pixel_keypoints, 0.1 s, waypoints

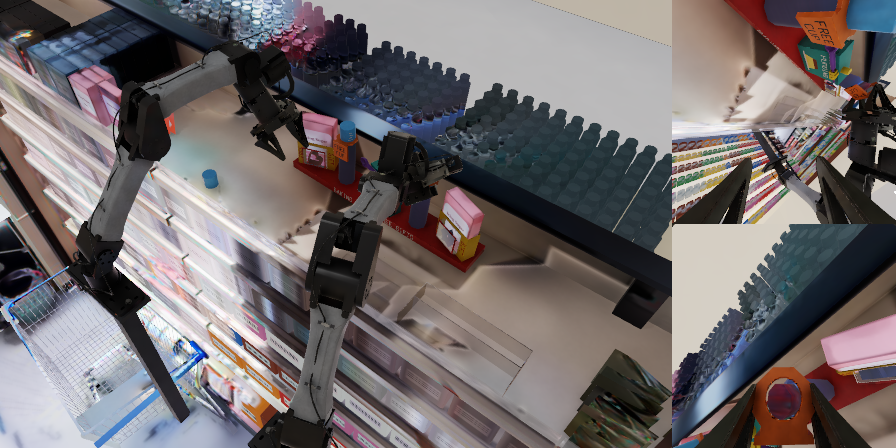R 209 -108 1198, 58 -15 80, 31 95 -5, 52. L -98 -171 1220, 54 78 32, 80 -38 -46, 66. Camera 1023, 0 -66 -75

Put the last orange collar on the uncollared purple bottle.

R565433501587417501592435502 L427323500473375499442402502
